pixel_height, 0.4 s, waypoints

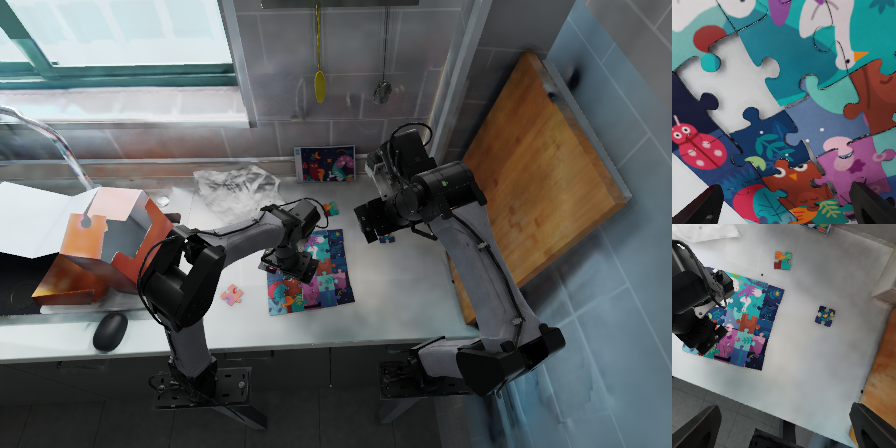R 99 620 414, -19 90 40, 91 1 41, 91. L -109 887 417, 0 100 1, 94 0 -33, 89. Camera 919, 1 84 54, 100 -1 0

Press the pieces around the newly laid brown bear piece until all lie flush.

R384218299500500500501 L292278013498501500501
